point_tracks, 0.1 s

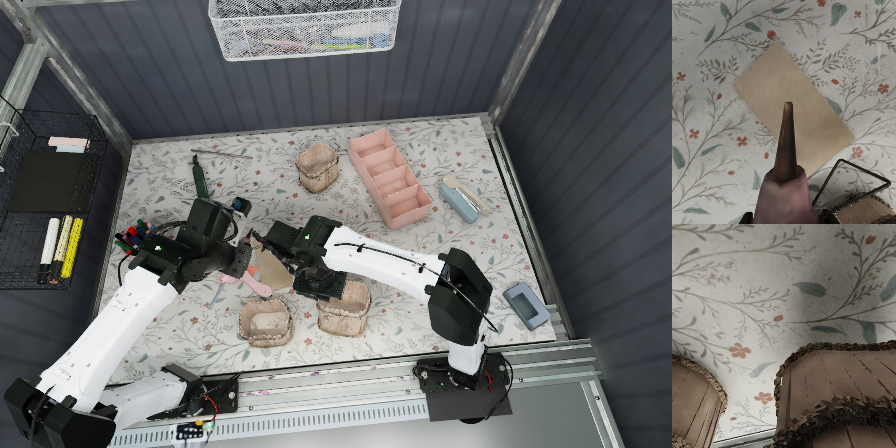R -32 158 842, -1 56 83, 97 19 -12, 5. L -203 59 817, 18 1 98, 92 34 -18, 30. Camera 936, -2 -47 -88
0: (320.0, 270.8, 0.743)
1: (315.9, 294.7, 0.844)
2: (326.8, 297.2, 0.841)
10: (212.9, 255.5, 0.699)
11: (251.3, 255.9, 0.813)
12: (230.5, 247.6, 0.822)

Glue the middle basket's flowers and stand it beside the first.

0: (306.6, 300.1, 0.732)
1: (306.8, 306.9, 0.846)
2: (315.8, 306.6, 0.846)
10: (212.3, 259.1, 0.706)
11: (242.5, 258.8, 0.823)
12: (234.2, 255.7, 0.826)
